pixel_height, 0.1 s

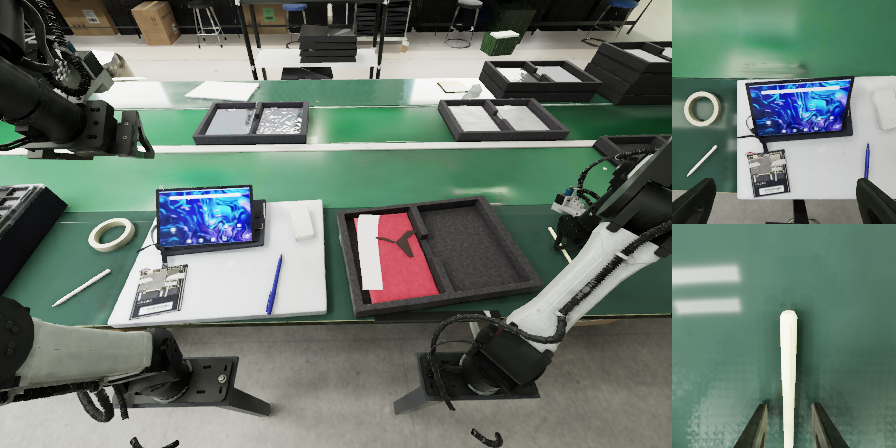R 590 575 381, 0 100 0, 100 0 -2, 31. L -354 264 357, -3 87 49, 100 1 5, 94. Camera 588, 0 78 62, 100 0 0

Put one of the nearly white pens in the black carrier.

R565246014500500500496
